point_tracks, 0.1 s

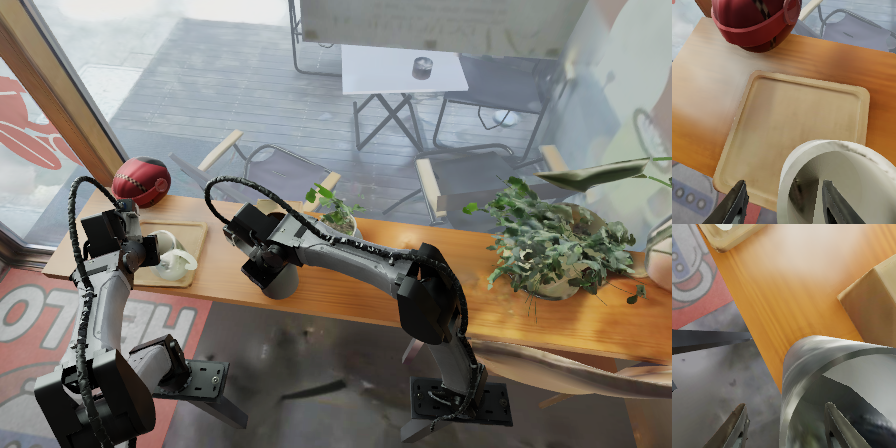R -167 102 845, -38 33 86, 56 -66 50, 52. L -449 51 881, -22 -13 97, 97 -10 21, 52. Camera 888, 1 -57 -82
0: (273.8, 255.8, 0.742)
1: (250.4, 281.8, 0.828)
2: (271.7, 258.6, 0.863)
10: (126.6, 257.0, 0.765)
11: (159.1, 244.1, 0.888)
12: (125.9, 247.7, 0.873)

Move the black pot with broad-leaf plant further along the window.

0: (273.6, 255.6, 0.741)
1: (249.0, 280.8, 0.827)
2: (270.3, 257.7, 0.863)
10: (128.0, 257.6, 0.772)
11: (160.5, 244.1, 0.895)
12: (127.1, 247.6, 0.880)
